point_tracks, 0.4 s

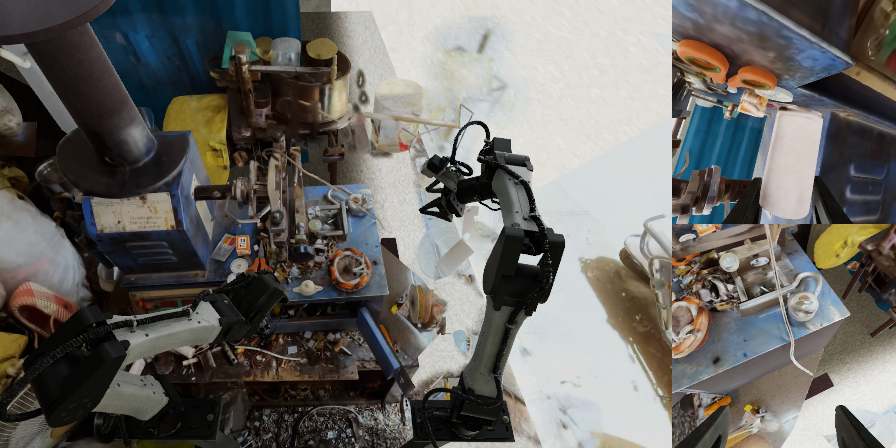R 226 -60 983, -72 15 68, 35 -76 54, 67. L -240 135 938, -34 -32 88, -83 55 -11, 32. Camera 933, 2 -57 -82
0: (473.9, 189.7, 0.902)
1: (423.3, 212.8, 0.959)
2: (431.4, 187.0, 1.007)
10: (240.5, 307.0, 0.832)
11: (224.5, 287.5, 0.935)
12: (243.4, 274.9, 0.941)

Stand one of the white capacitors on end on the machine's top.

0: (473.9, 189.6, 0.902)
1: (423.3, 212.8, 0.960)
2: (431.3, 187.1, 1.007)
10: (243.0, 303.0, 0.846)
11: (230.9, 283.1, 0.951)
12: (245.4, 273.3, 0.955)
